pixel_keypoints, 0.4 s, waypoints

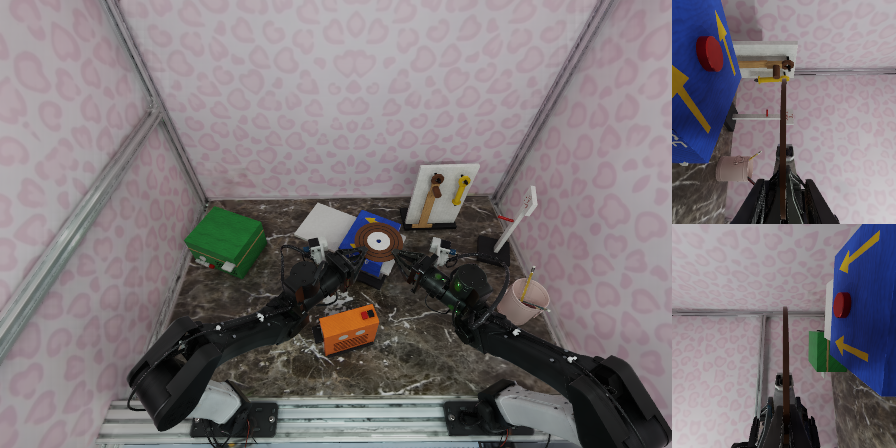R 151 74 767, -71 -54 45, 1 63 77, 3. L 65 75 766, 75 -51 42, 0 -63 -77, 29. Camera 887, 0 -64 -77

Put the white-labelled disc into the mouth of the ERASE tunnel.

R601590501561542504559547496 L483595491522543487520561495
